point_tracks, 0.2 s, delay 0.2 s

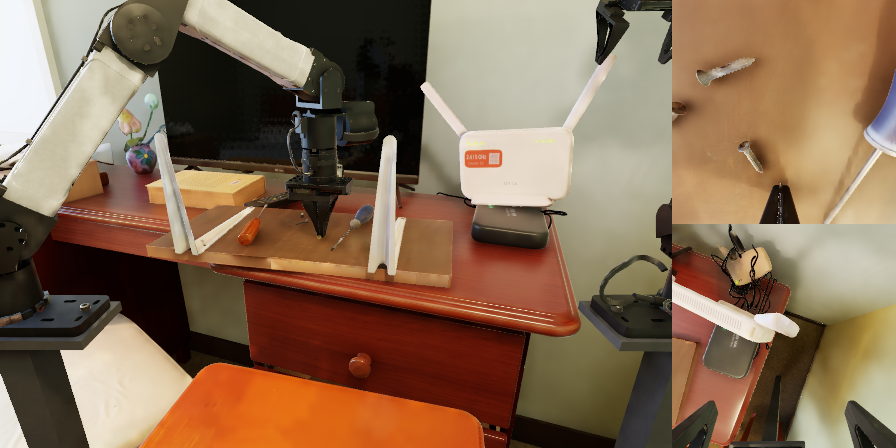R 462 -262 624, 2 68 74, 100 0 -3, 95. L -25 10 701, 1 94 34, 97 8 -25, 2. Camera 289, -1 -94 -35
0: (680.7, -33.6, 0.536)
1: (596.0, 55.6, 0.626)
2: (671.5, 54.8, 0.622)
10: (319.9, 161.4, 0.660)
11: (327.6, 230.3, 0.698)
12: (315.3, 229.2, 0.704)

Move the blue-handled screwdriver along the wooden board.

10: (318.6, 159.3, 0.657)
11: (325.6, 228.5, 0.696)
12: (314.6, 227.5, 0.700)
